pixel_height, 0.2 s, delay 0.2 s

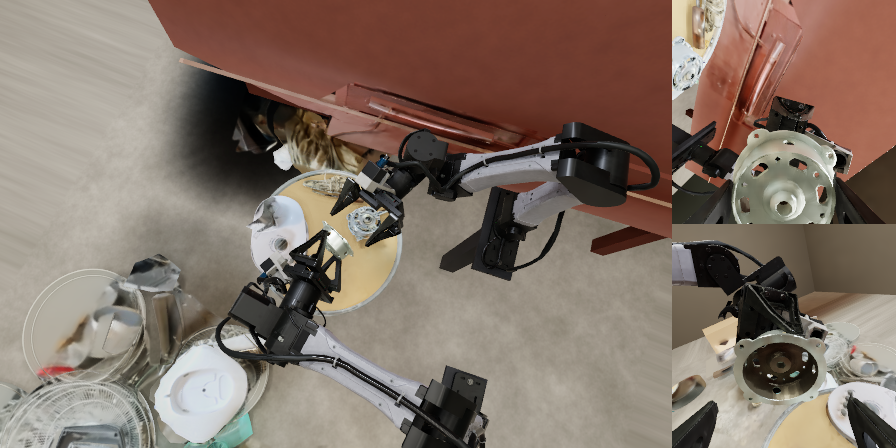R 32 756 196, -73 1 -68, -65 28 71, 92. L -13 753 152, 43 20 88, -36 -86 37, 69. Camera 991, 0 97 25, 100 0 0

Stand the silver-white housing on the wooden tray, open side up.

R350228238498498503500 L329247239500500500485
